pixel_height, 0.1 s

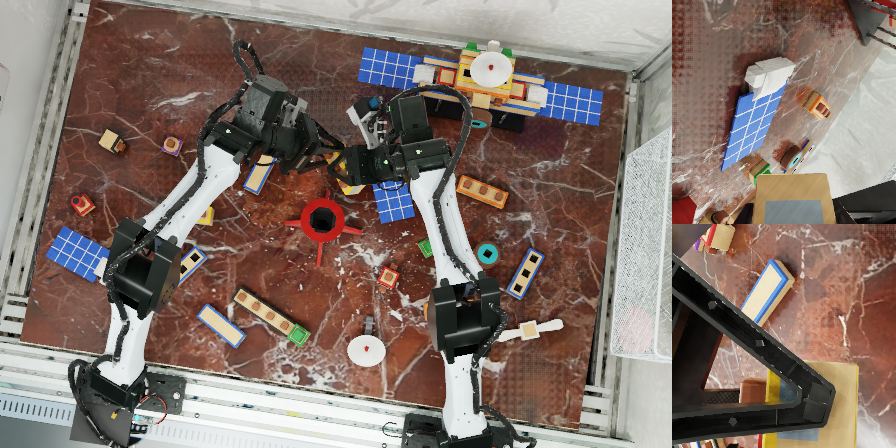R 11 1244 322, -70 71 9, 70 66 26, 44. L -6 1252 352, 82 58 -1, 52 -73 44, 31. Camera 1361, 0 98 17, 100 0 0

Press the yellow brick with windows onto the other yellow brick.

R343168116499500500515 L334153110500500500469
